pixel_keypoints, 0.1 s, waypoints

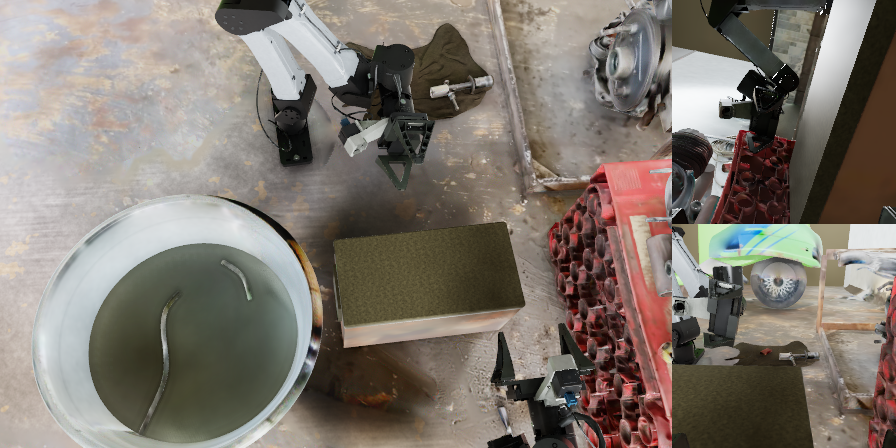R 298 168 953, -13 -95 28, 99 -13 2, 91. L 126 -90 1092, 11 92 -39, -20 40 89, 92. Camera 1199, 0 -38 -92

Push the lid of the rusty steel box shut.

R714788499658674500733658500 L563339508562448512586403509
